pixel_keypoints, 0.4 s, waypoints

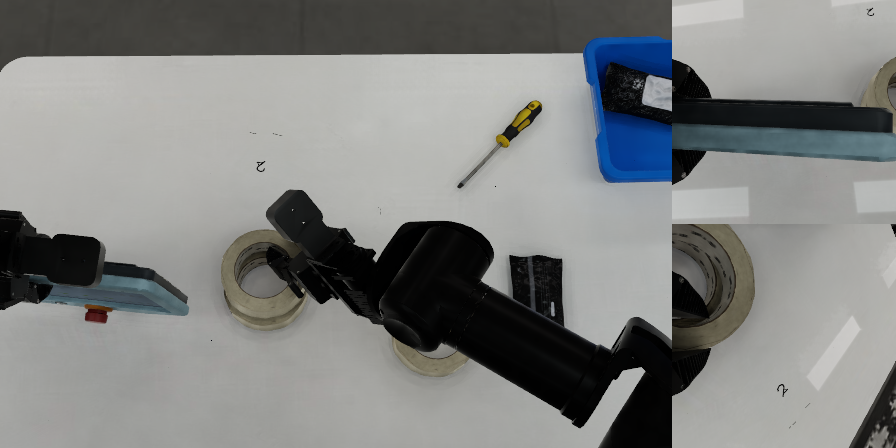R -69 32 1144, -48 -15 87, 67 -70 25, 25. L -349 56 990, 2 17 98, -11 98 -17, 27. Camera 1154, 0 -33 -94

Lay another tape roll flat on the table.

R490552481444535485454520480 L165551500206583502209558498
